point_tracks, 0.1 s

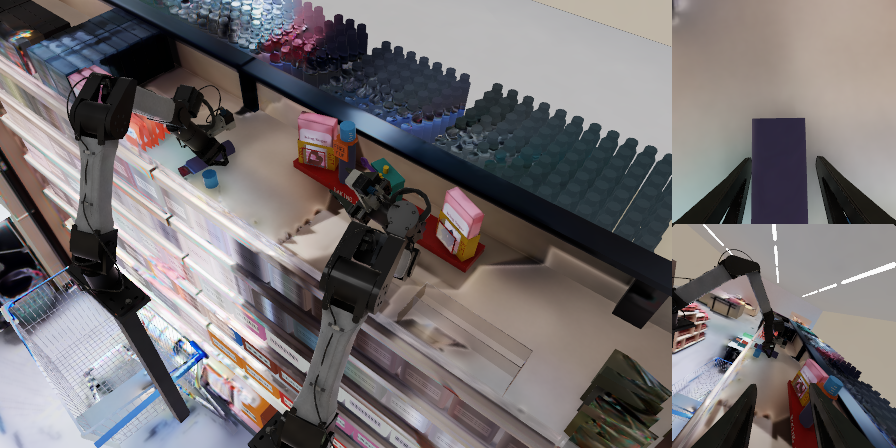R 14 -86 1105, -77 -55 32, 61 -79 10, 55. L -333 -191 1503, 37 34 86, 66 56 -50, 66. Camera 1023, 0 -66 -75
0: (388.9, 214.1, 1.067)
1: (331.5, 196.7, 1.101)
2: (353.5, 168.4, 1.109)
10: (192.4, 135.7, 1.400)
11: (226.7, 163.8, 1.482)
12: (210.0, 148.8, 1.525)

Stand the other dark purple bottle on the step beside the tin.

0: (388.7, 214.1, 1.067)
1: (331.5, 196.6, 1.101)
2: (353.3, 168.4, 1.109)
10: (193.3, 132.0, 1.400)
11: (227.9, 159.5, 1.483)
12: (211.0, 144.2, 1.526)
